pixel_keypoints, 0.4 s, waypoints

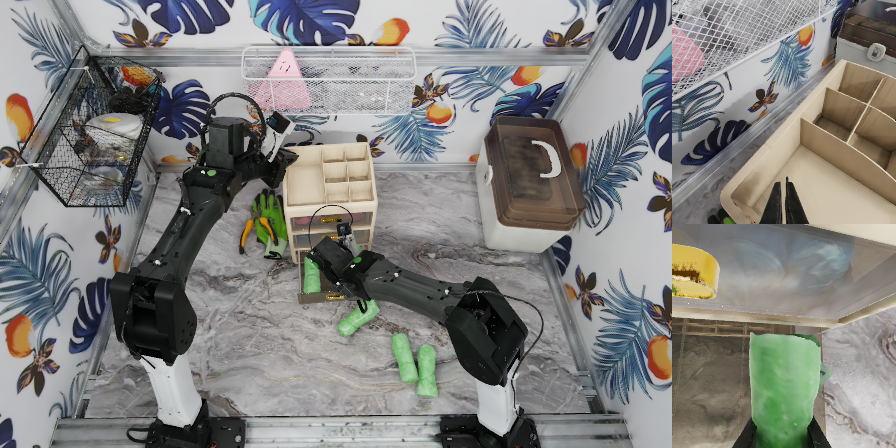R 50 108 961, 13 -4 99, 97 -21 -13, 27. L -99 -149 881, 63 -28 72, 69 62 -36, 5. Camera 944, 1 -56 -83

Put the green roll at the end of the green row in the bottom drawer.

R515584530511572526527567527 L415423518461419519452409523
